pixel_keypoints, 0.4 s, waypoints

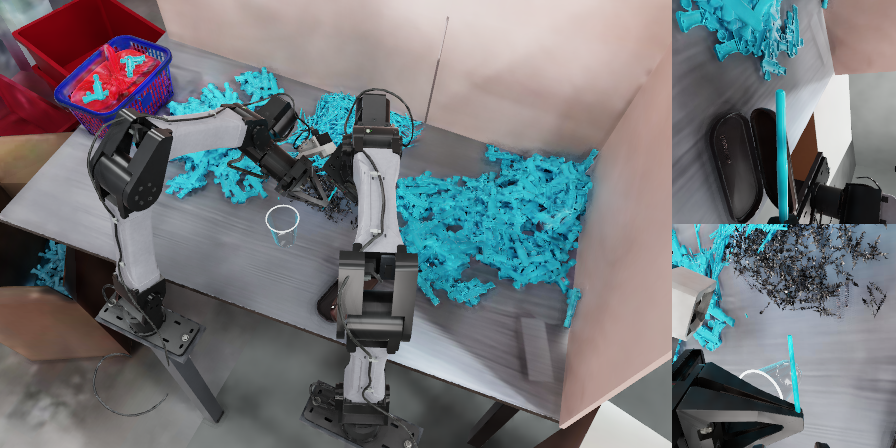R 10 -76 1007, -27 14 95, 77 63 12, 24. L -28 -46 1056, 76 64 13, 29 -14 -95, 3. Camera 1001, 0 -56 -83

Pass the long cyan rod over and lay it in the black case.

R521422539495434535510450536 L440407500487465504485467498
